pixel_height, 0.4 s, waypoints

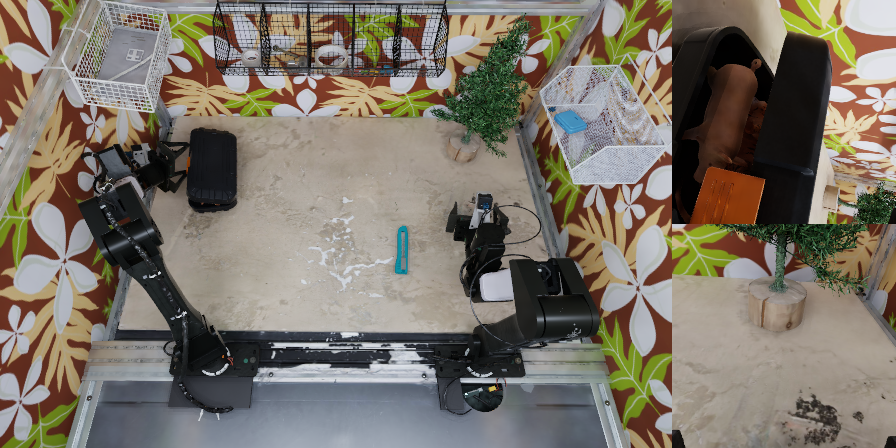R 351 868 525, 18 22 96, 98 -10 -16, 91. L -418 876 685, 53 37 76, 29 -92 25, 91. Camera 980, 0 88 48, 100 0 0

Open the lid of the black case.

R475208112 L181158107503498503500
